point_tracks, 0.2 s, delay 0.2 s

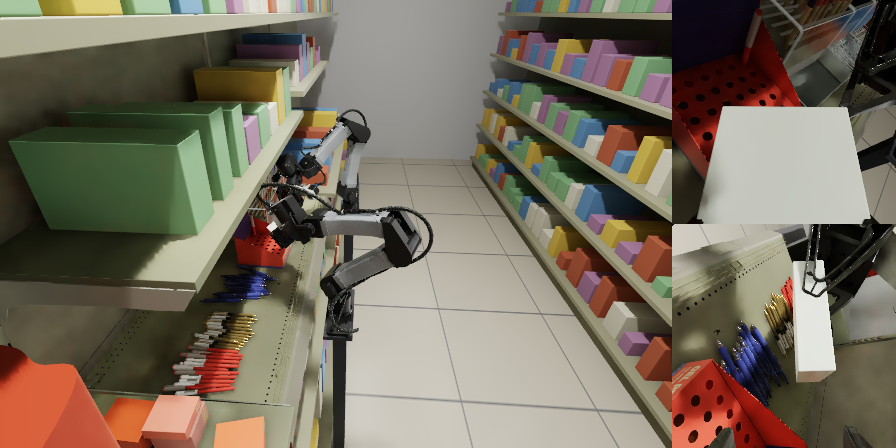R -178 -50 1295, -9 75 -65, -37 -63 -68, 55. L -168 19 1188, -34 -1 94, 72 -64 26, 70. Camera 804, 0 -86 -51
0: (292.4, 187.3, 1.373)
1: (291.4, 216.8, 1.320)
2: (281.8, 203.1, 1.269)
10: (293.7, 230.6, 1.075)
11: (295.5, 221.1, 1.200)
12: (275.0, 238.6, 1.177)

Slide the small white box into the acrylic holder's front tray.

0: (291.5, 186.6, 1.366)
1: (290.3, 216.0, 1.312)
2: (281.3, 202.1, 1.262)
10: (292.6, 229.9, 1.088)
11: (293.1, 221.2, 1.211)
12: (274.1, 237.5, 1.188)
